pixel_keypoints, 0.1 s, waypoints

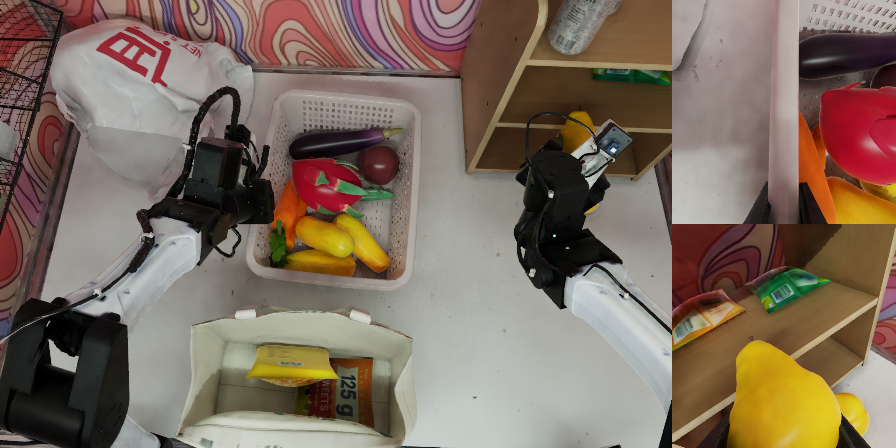R 348 -104 801, 50 -63 59, 79 61 -2, 54. L -121 -48 903, 29 -19 94, 96 0 -29, 15. Camera 905, 1 -39 -92

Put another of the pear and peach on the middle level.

R739459494736345470776382478 L393474500436457501420457499
